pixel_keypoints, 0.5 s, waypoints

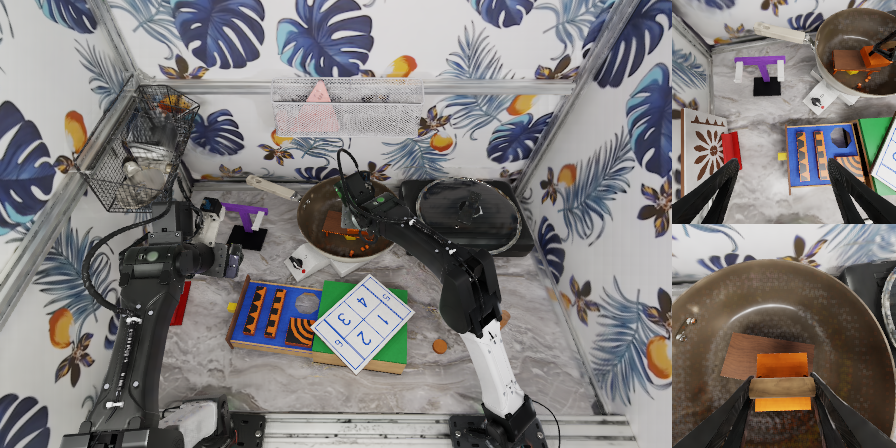R 66 -22 978, 0 -3 100, 100 6 0, 56. L -252 65 764, 11 2 99, 98 14 -11, 88. Camera 902, 1 -62 -78

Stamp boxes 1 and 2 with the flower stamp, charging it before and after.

R527485507519481506531484505 L356552500409550499361539500
